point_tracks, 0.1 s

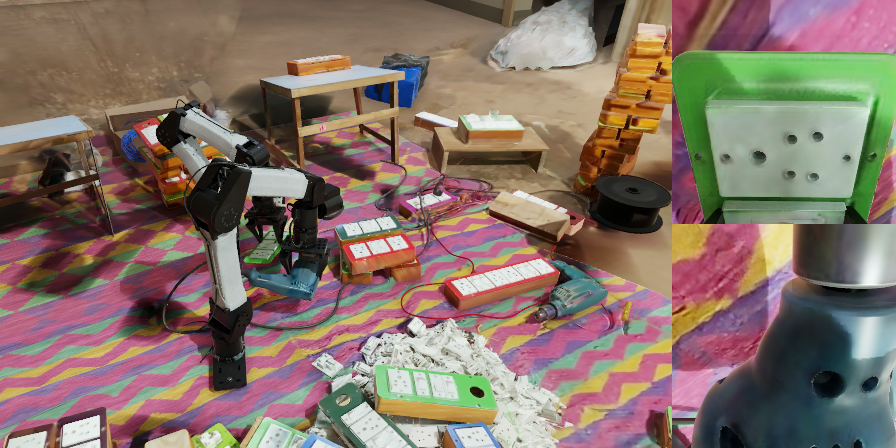R -77 123 1300, -4 87 49, 99 10 -9, 73. L -185 43 1482, 11 89 44, 95 3 -31, 56. Camera 906, 0 -84 -54
0: (305.7, 231.8, 1.241)
1: (286.4, 271.6, 1.304)
2: (323.6, 275.7, 1.296)
10: (263.1, 200.5, 1.429)
11: (282.8, 239.9, 1.470)
12: (258.2, 238.8, 1.493)

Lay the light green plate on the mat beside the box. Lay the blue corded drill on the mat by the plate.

0: (302.6, 232.9, 1.252)
1: (294.0, 272.5, 1.318)
2: (314.7, 272.9, 1.316)
10: (260.9, 204.9, 1.425)
11: (275.5, 243.4, 1.474)
12: (263.8, 243.4, 1.483)
